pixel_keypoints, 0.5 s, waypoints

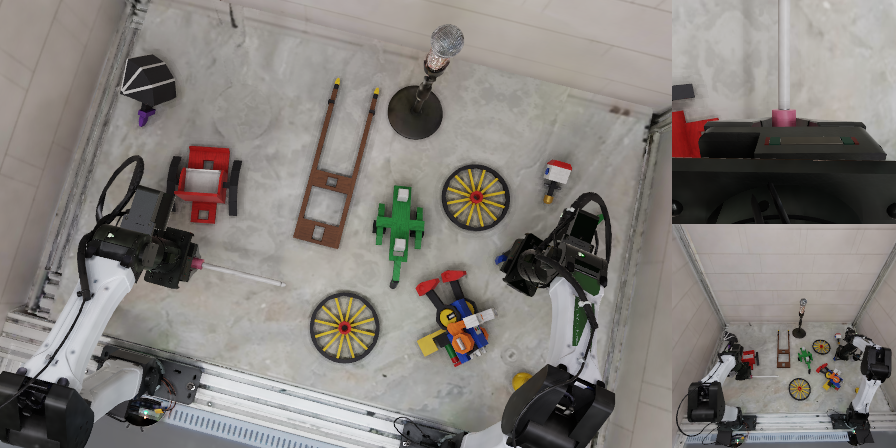R 338 74 1101, -24 -1 97, 49 -87 11, 21. L -271 73 1048, 26 18 95, -23 97 -12, 20. Camera 1139, 0 -13 -99

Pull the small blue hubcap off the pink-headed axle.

R704563504665566505672546503 L323546500357567501360547499
